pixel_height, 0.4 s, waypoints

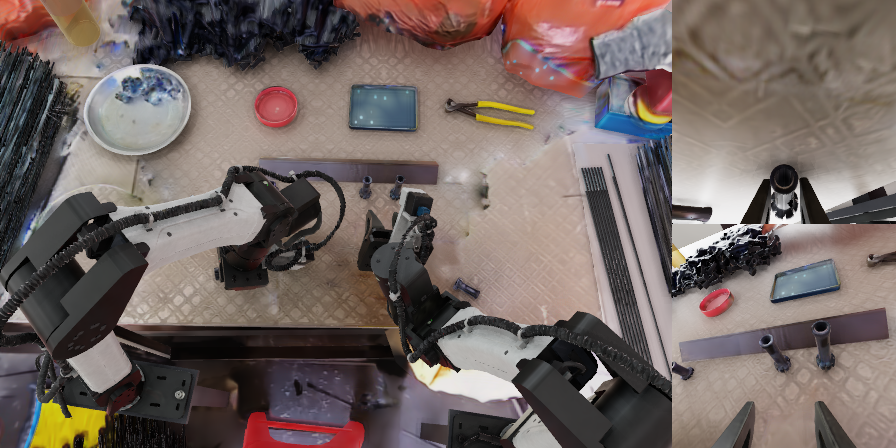R 87 786 294, -15 43 89, 95 30 1, 41. L -158 837 219, -33 94 -6, 18 0 -98, 20. Camera 853, 1 94 34, 100 -1 0

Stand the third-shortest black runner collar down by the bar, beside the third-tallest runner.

R406232076476532524501 L233269024501499499480
